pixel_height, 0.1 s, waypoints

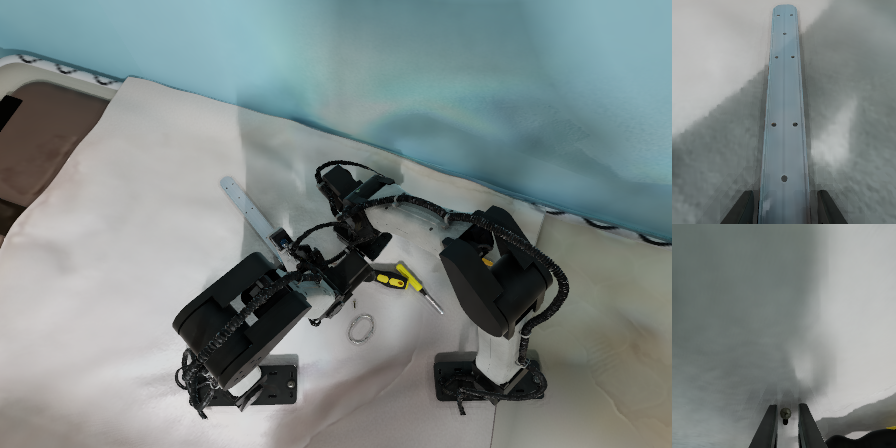R 46 850 282, -2 100 2, 77 3 -63, 14. L -113 853 264, -53 54 66, 78 -1 63, 39. Camera 867, 0 93 36, 100 1 0

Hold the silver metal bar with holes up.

R360246017500500500486 L287256009496500497461
